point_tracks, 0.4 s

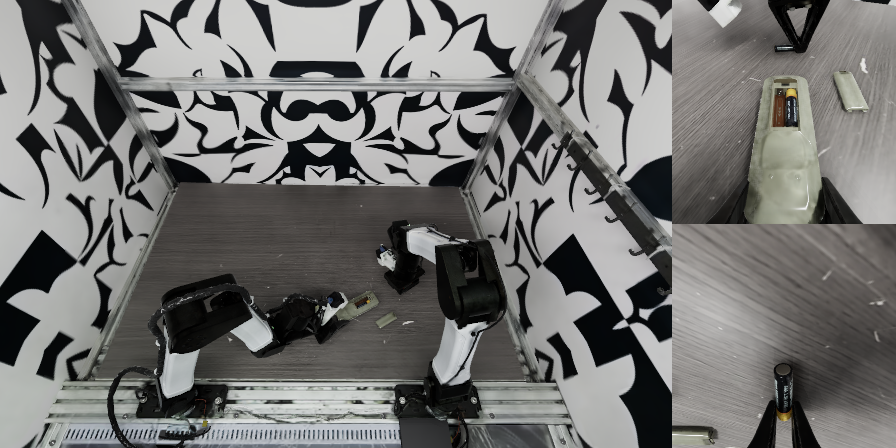R 198 199 941, 5 69 72, 83 -42 35, 9. L 13 260 891, 76 -3 65, 48 69 -54, 50. Camera 871, 1 -62 -78
0: (406.1, 266.1, 0.855)
1: (397.8, 292.3, 0.936)
2: (405.2, 287.5, 0.946)
10: (305.9, 325.0, 0.813)
11: (346.5, 325.5, 0.873)
12: (334.6, 304.9, 0.910)

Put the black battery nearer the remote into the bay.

0: (406.1, 257.2, 0.817)
1: (395.9, 284.5, 0.899)
2: (403.1, 281.5, 0.906)
10: (305.9, 325.0, 0.813)
11: (345.5, 323.8, 0.876)
12: (335.5, 306.5, 0.907)
